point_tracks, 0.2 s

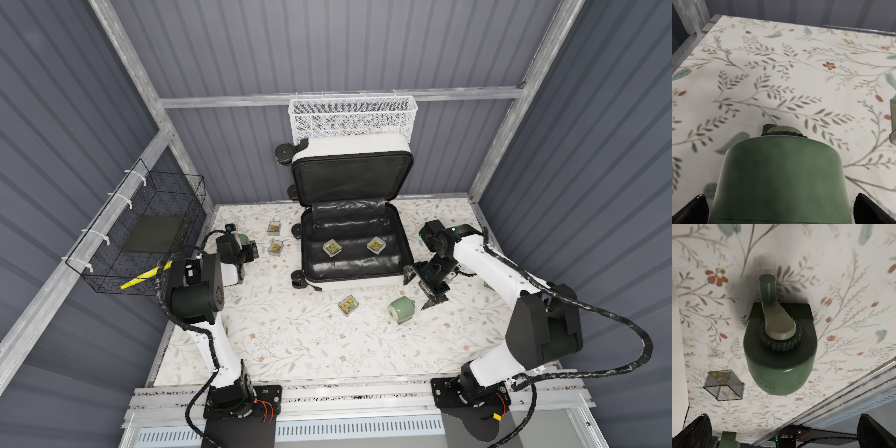R 232 207 805, -31 72 62, 44 68 -58, 86. L -357 84 1030, -18 -29 94, 97 -20 13, 86. Camera 873, -2 -65 -76
0: (437.5, 269.2, 0.731)
1: (404.7, 280.2, 0.835)
2: (426.9, 310.4, 0.774)
10: (235.6, 259.7, 0.918)
11: (254.9, 243.5, 1.037)
12: (226.2, 249.3, 1.023)

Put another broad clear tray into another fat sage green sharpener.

0: (437.4, 269.2, 0.731)
1: (404.7, 280.2, 0.836)
2: (426.8, 310.4, 0.775)
10: (233.6, 258.0, 0.894)
11: (253.5, 240.8, 1.012)
12: (223.9, 246.8, 0.998)
